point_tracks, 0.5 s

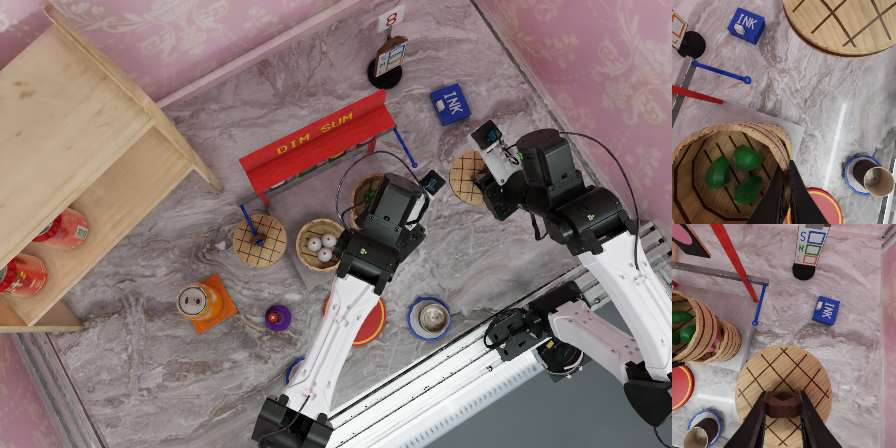R 248 -82 955, -35 -29 89, 78 -61 11, 30. L 113 -10 991, 33 -22 92, 72 68 -9, 7. Camera 1144, 0 -18 -98
0: (531.6, 192.1, 0.848)
1: (473.2, 184.2, 0.952)
2: (495.9, 166.1, 0.958)
10: (383.9, 234.6, 0.880)
11: (406.7, 223.5, 0.990)
12: (395.5, 213.1, 0.992)

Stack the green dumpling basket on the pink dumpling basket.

0: (531.6, 191.9, 0.848)
1: (476.5, 181.7, 0.953)
2: (492.7, 168.7, 0.957)
10: (382.5, 234.3, 0.892)
11: (402.9, 222.7, 1.002)
12: (394.5, 215.0, 1.004)
